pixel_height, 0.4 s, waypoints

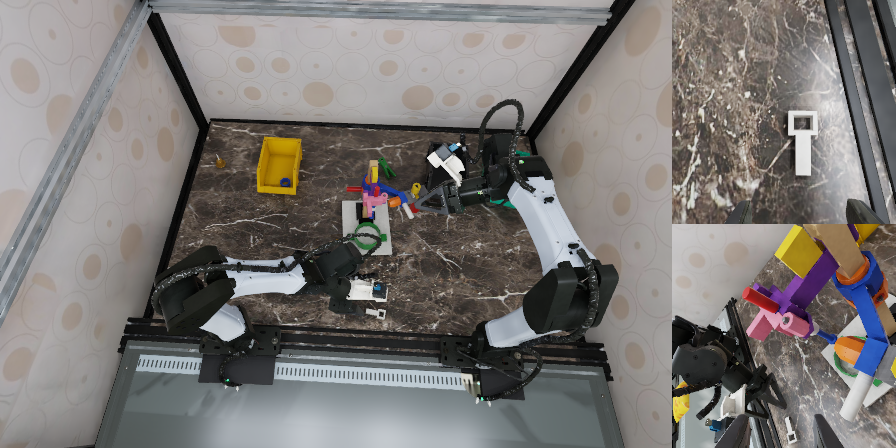R 192 709 428, -87 48 5, 40 65 64, 36. L 62 921 257, 57 81 -13, -20 -2 -98, 54. Camera 978, 0 89 47, 100 0 0

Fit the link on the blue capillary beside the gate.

R422203270500499500501 L360304052499501501501
